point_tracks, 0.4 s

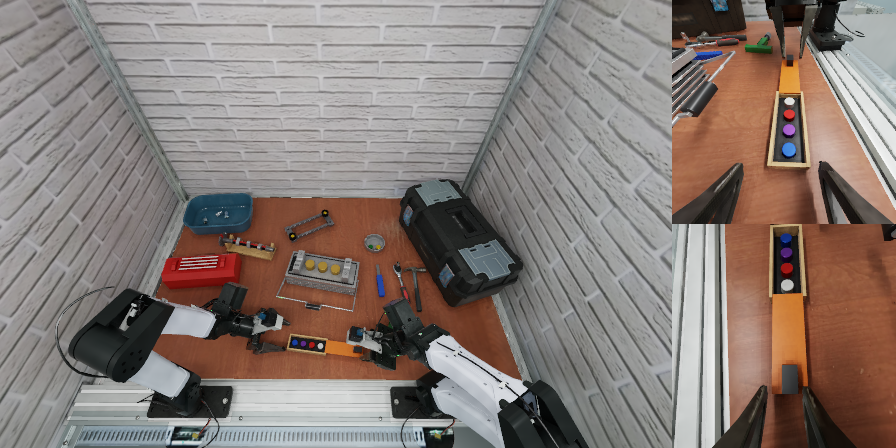R 78 355 813, -61 44 65, 15 -75 65, 34. L -149 320 838, 87 36 32, -11 79 -61, 64. Camera 886, 1 -64 -77
0: (396.6, 344.4, 0.735)
1: (363.4, 362.0, 0.796)
2: (365.0, 342.0, 0.830)
10: (243.0, 325.0, 0.800)
11: (280.7, 351.0, 0.813)
12: (286.9, 321.1, 0.864)

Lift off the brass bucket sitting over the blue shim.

0: (398.9, 340.7, 0.722)
1: (364.4, 359.0, 0.782)
2: (365.7, 338.7, 0.816)
10: (243.5, 314.7, 0.778)
11: (283.4, 339.4, 0.795)
12: (289.5, 308.2, 0.836)
